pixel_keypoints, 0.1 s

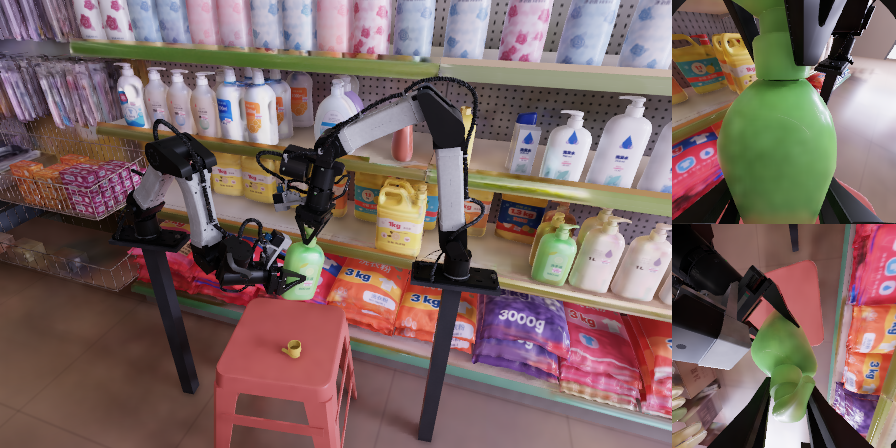R -65 33 1010, -22 88 42, 35 -33 88, 33. L -100 121 1045, 88 2 47, 41 47 -79, 61. Camera 774, 0 -86 -51

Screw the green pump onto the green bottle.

R484455502468525506479517497 L416572498465574513459562483
